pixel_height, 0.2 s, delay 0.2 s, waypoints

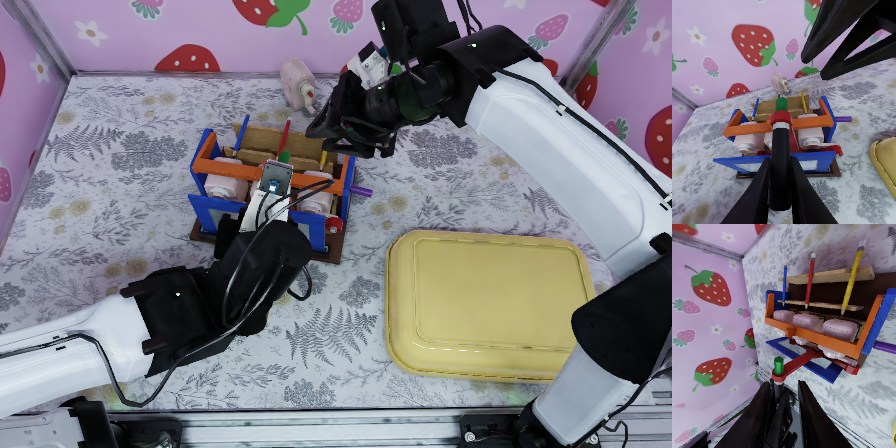R -7 444 371, -69 70 19, 70 71 -7, 27. L -77 494 287, 6 40 91, 96 23 -16, 18. Camera 696, 2 88 47, 100 -3 0

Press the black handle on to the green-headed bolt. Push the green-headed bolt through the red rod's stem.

R323136253499499500500 L270212196497498505482
